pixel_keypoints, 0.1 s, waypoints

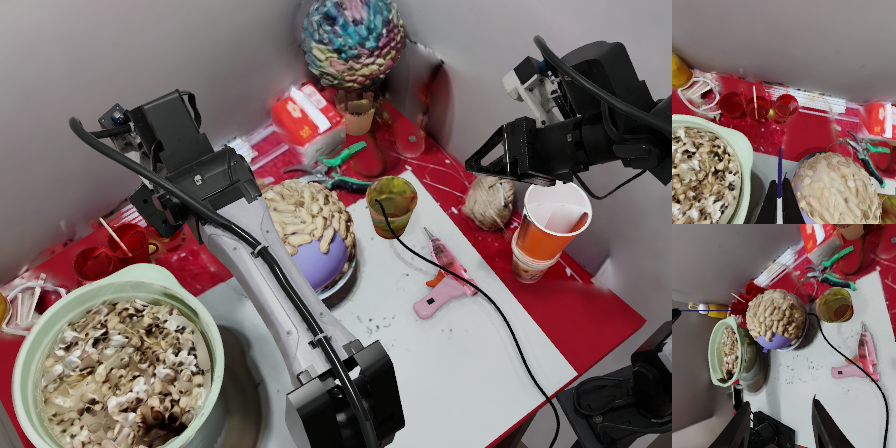R 183 -71 1024, -71 16 69, 70 9 71, 42. L -208 -41 1018, -38 -3 93, 68 -69 25, 2. Camera 1138, 0 -53 -85

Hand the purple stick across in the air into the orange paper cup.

R727389522622405498640426501 L339441469355420477347439484
